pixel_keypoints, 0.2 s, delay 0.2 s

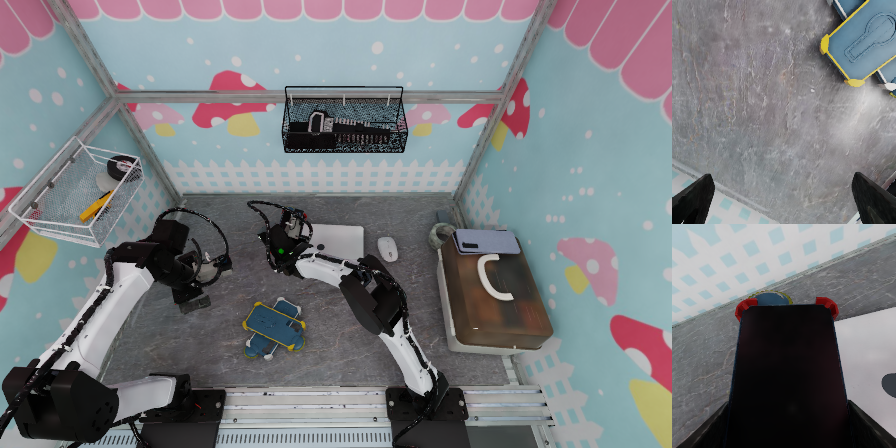R -153 35 966, -10 -33 94, 94 29 20, 79. L -354 167 785, 8 43 90, 42 80 -42, 100. Camera 896, 1 -63 -78

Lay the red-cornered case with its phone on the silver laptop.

R448541554444525564469527541 L341575500372627498362563502
